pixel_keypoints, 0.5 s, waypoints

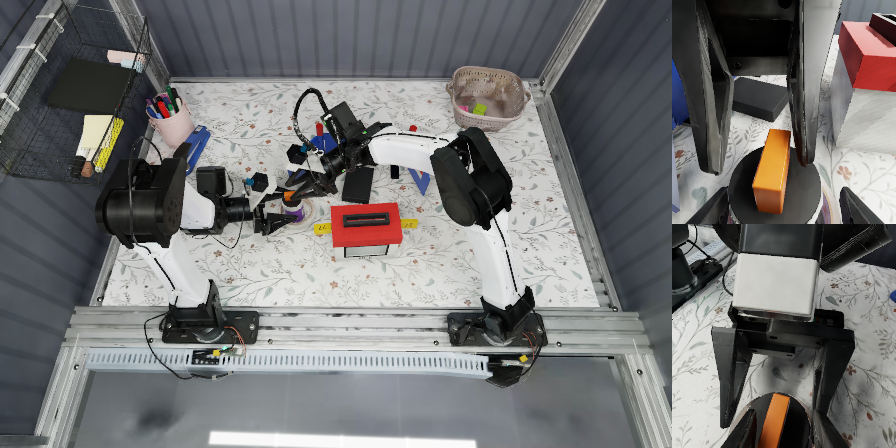R -98 -78 885, -83 48 26, -35 -83 43, 33. L -111 -44 917, 95 -9 30, 23 85 -47, 66. Camera 840, -1 -47 -88

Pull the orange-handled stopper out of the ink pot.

R500414506462471503454441508 L403478507458496509451449511
